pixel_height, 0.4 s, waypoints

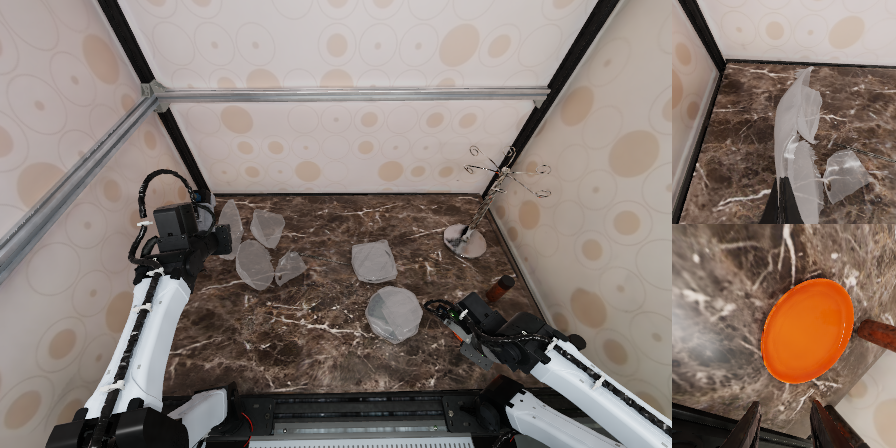R 355 695 208, 28 90 34, 57 -44 70, 32. L -289 545 424, -2 60 80, 100 -2 5, 2. Camera 795, 1 77 64, 100 -1 0

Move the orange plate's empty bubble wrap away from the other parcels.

R477338100500500500500 L201243184511505502498
